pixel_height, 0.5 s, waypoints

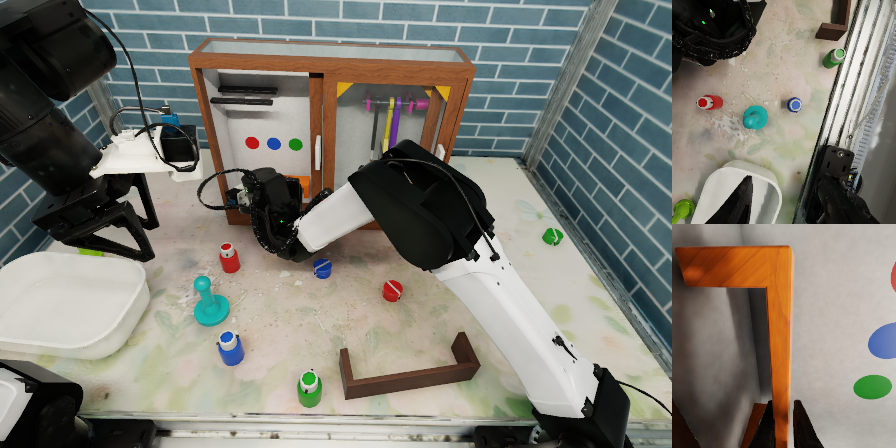R -85 442 604, 5 18 98, 0 -98 18, 13. L -204 274 271, 35 93 4, 28 -6 -96, 51. Camera 522, 2 68 74, 100 -3 0

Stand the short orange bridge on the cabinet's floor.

R290183087501501502503 L145236248500500500500
